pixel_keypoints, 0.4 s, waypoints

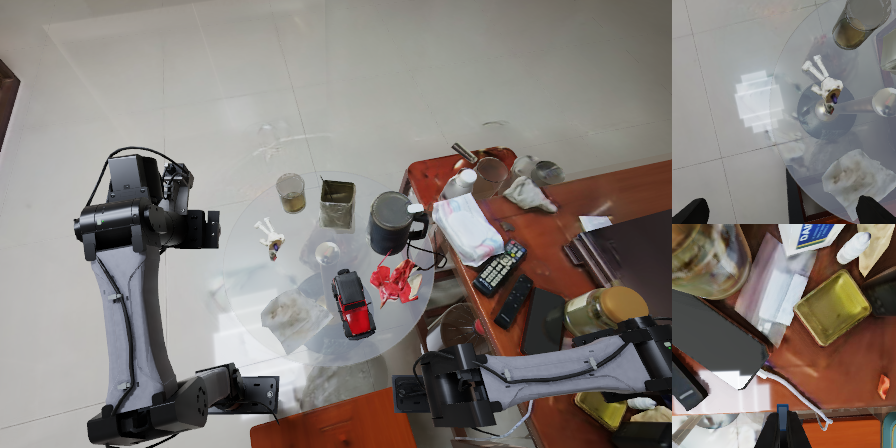R 470 262 626, 32 41 85, 21 85 -49, 6. L -280 12 673, -1 5 100, 100 -1 1, 92. Camera 898, 2 -48 -87

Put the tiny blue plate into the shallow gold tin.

R795715491768710489774727494 L328506500
